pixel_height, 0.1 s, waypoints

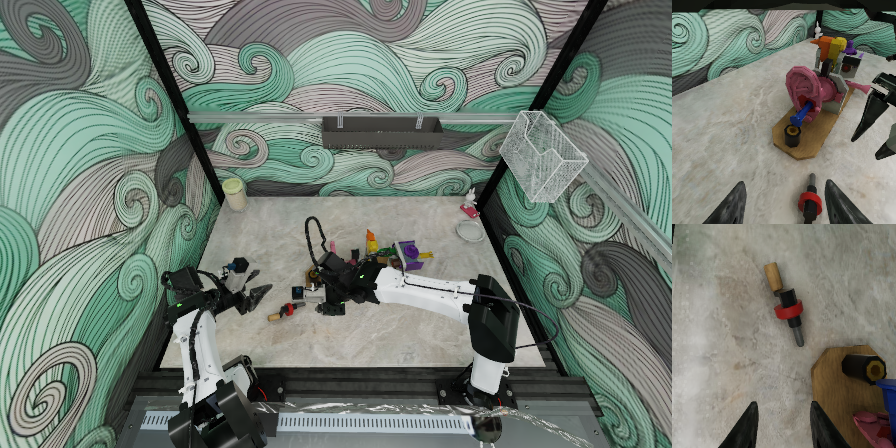R -51 744 337, -51 85 14, -6 -20 98, 37. L -202 667 366, 67 36 65, 70 0 -72, 59. Camera 861, 0 76 65, 100 0 0

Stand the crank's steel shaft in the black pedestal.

R312302103503481503499 L262280194500501500501
